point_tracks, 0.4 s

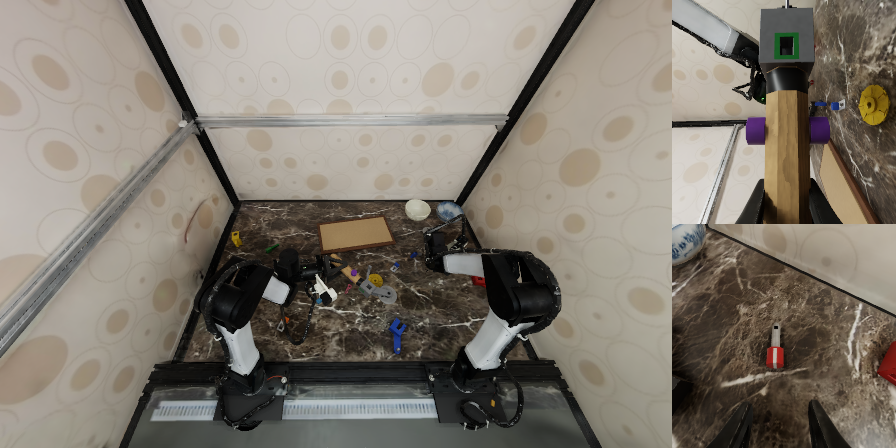R 446 140 869, 64 7 76, 56 63 -53, 38. L 23 144 732, 98 -11 15, -5 64 77, 28. Camera 799, 0 -63 -77
0: (439.5, 260.9, 0.778)
1: (441.9, 254.0, 0.885)
2: (454.2, 264.5, 0.854)
10: (307.2, 272.1, 0.714)
11: (342.5, 270.4, 0.751)
12: (343.5, 263.4, 0.714)

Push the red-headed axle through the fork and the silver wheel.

0: (439.5, 260.0, 0.785)
1: (442.5, 252.5, 0.890)
2: (454.4, 263.0, 0.860)
10: (307.2, 272.1, 0.714)
11: (342.8, 268.4, 0.740)
12: (343.2, 265.5, 0.725)
